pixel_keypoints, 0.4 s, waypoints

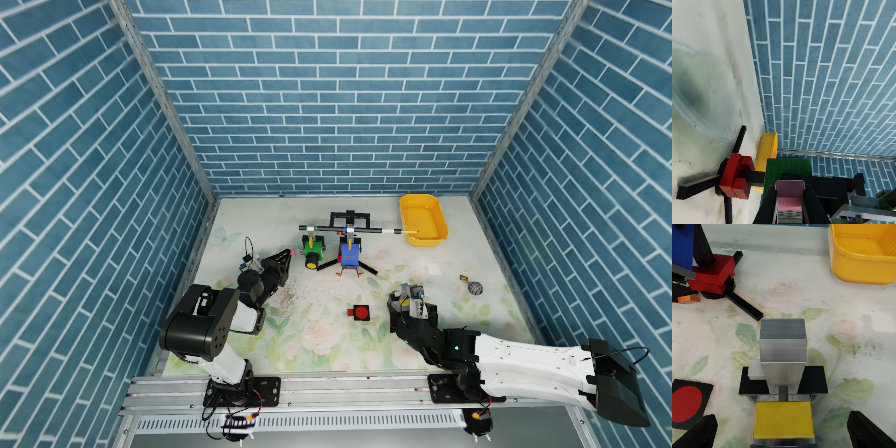R 206 245 815, -13 -31 94, 99 -11 10, 87. L -156 97 885, 42 -66 63, -2 -70 -72, 17. Camera 877, 1 -64 -77

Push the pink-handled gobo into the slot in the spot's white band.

R586664500551627500587619501 L437589499457542506458548492
